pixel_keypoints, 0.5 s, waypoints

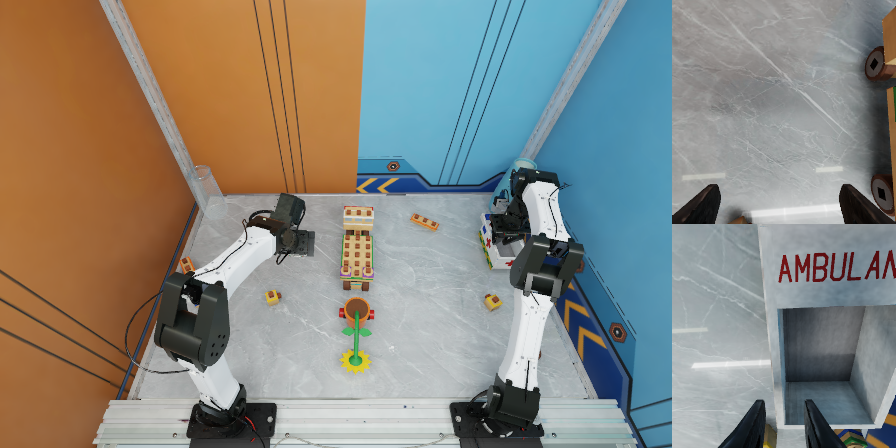R 500 53 974, 1 65 76, 100 3 -3, 28. L -121 61 916, 5 17 98, 100 4 -6, 85. Camera 871, -1 -65 -76

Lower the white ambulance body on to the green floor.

R675494518649532515668533515 L450524500475533500441531500
